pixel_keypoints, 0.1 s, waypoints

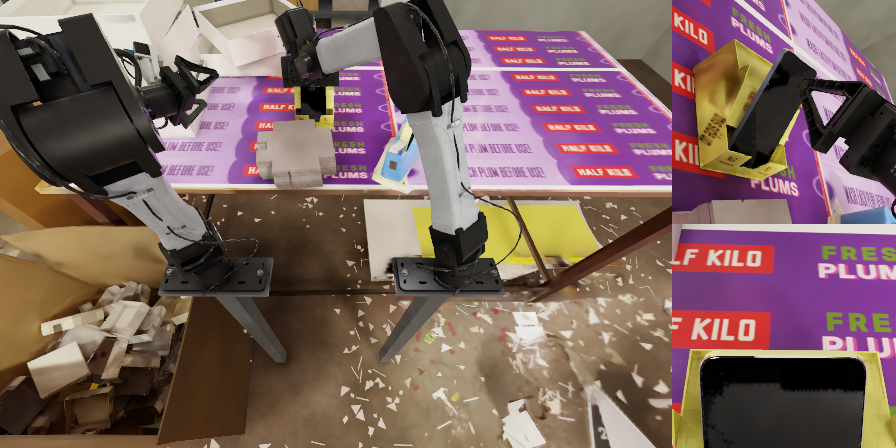R -63 -398 767, -1 -41 91, 100 -3 0, 92. L -277 -288 621, 55 -51 66, 58 -33 -74, 91. Camera 557, 1 -57 -82

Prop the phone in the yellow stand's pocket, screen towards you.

R473265483453269483499268485 L318319499380270495366325503
